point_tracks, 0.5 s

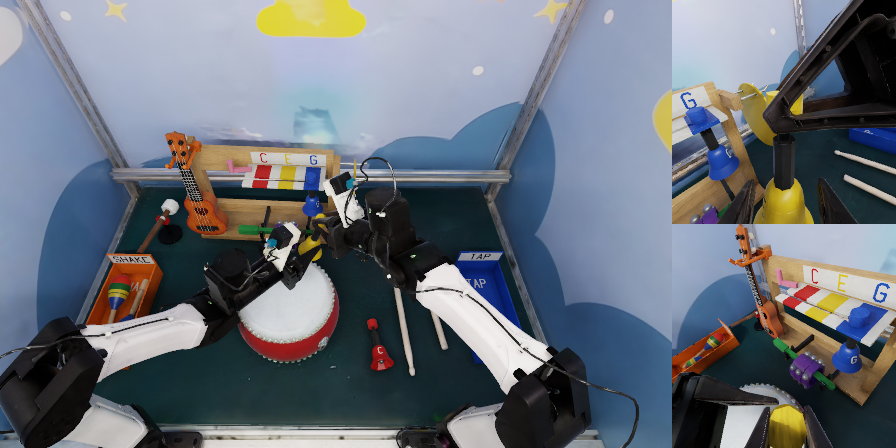R -29 -5 758, -72 -25 65, 68 -43 59, 23. L -59 38 788, 71 -52 47, 69 66 -31, 45. Camera 893, 1 -64 -77
0: (367.7, 237.7, 0.680)
1: (313.8, 225.9, 0.745)
2: (328.9, 216.8, 0.771)
10: (261.4, 276.3, 0.732)
11: (318.2, 252.9, 0.778)
12: (297.6, 232.1, 0.798)

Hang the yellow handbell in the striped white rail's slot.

0: (368.1, 237.9, 0.679)
1: (318.2, 223.5, 0.751)
2: (325.3, 219.2, 0.763)
10: (269.9, 269.1, 0.736)
11: (326.4, 246.1, 0.779)
12: (305.7, 225.2, 0.799)
